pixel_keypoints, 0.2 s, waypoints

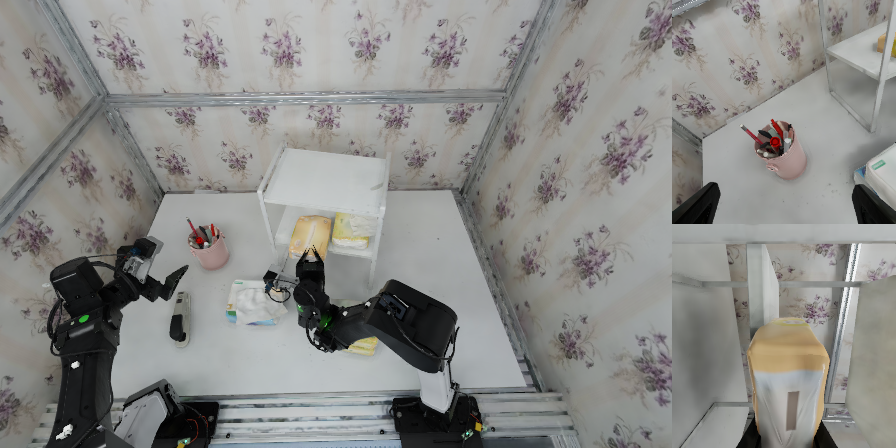R -66 75 837, -5 -76 64, 0 -64 -77, 25. L -395 80 748, 34 -47 81, 84 54 -4, 93. Camera 870, 1 -64 -77

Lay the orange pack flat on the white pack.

R475602486475547485475534492 L287600500353572500312530500
